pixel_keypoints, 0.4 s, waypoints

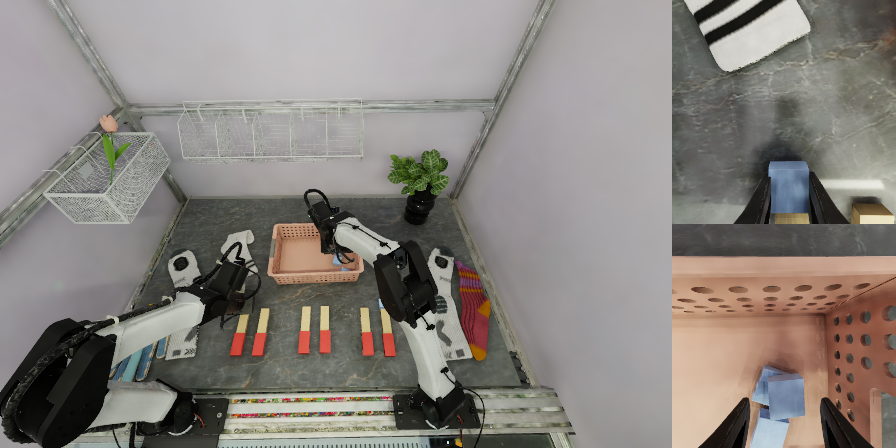R 12 77 896, 12 25 96, 99 -8 -10, 52. L -280 238 802, 0 26 96, 100 -2 1, 26. Camera 790, 0 -64 -77

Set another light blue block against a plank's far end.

R500524515492535514516532513 L397617503414615502408614503
